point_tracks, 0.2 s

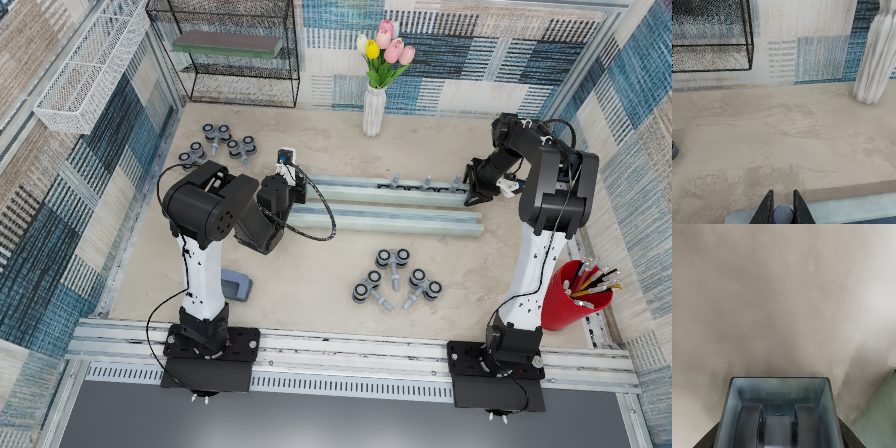R 354 -80 1042, -27 49 83, -7 85 -52, 55. L -107 -141 994, 19 -73 66, 98 18 -8, 11. Camera 877, 2 -51 -86
0: (494.5, 167.2, 0.942)
1: (465.8, 183.2, 1.061)
2: (468.9, 205.8, 1.022)
10: (281.5, 201.1, 0.915)
11: (300.4, 170.1, 0.993)
12: (288.7, 168.1, 0.995)

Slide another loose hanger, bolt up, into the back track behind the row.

0: (493.4, 169.3, 0.946)
1: (465.3, 186.5, 1.063)
2: (468.1, 206.2, 1.029)
10: (284.9, 201.5, 0.914)
11: (301.9, 170.4, 0.993)
12: (294.4, 169.0, 0.995)
